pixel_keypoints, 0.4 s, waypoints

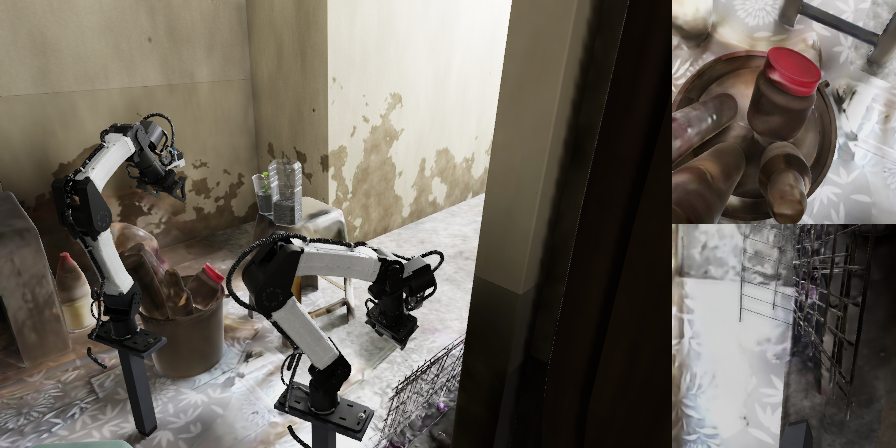R 134 274 1055, 11 74 66, 73 39 -56, 57. L -502 -85 1341, 19 61 77, 92 17 -36, 94. Camera 1107, 0 -92 -39

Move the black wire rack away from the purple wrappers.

R559691497549714501571743504
